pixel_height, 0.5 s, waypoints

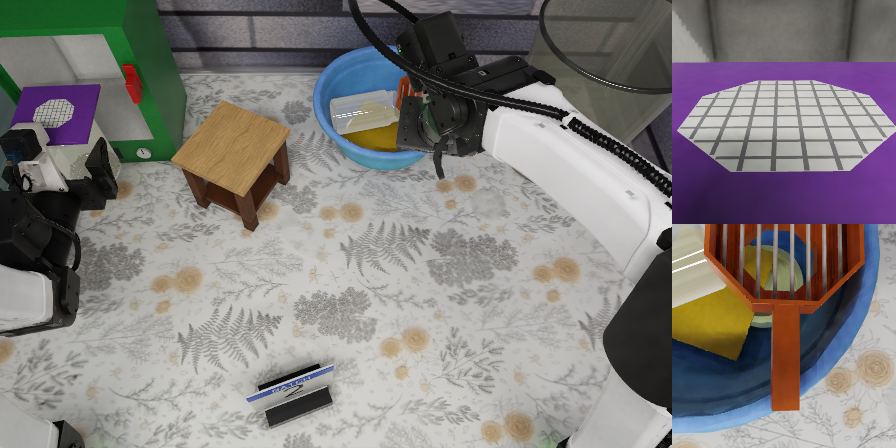R 145 531 450, 8 83 55, 99 0 -14, 40. L -372 553 434, -6 1 100, 100 0 6, 79. Camera 709, 1 87 49, 100 -2 0

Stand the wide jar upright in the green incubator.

R435132166493496500460 L078128154498499500471
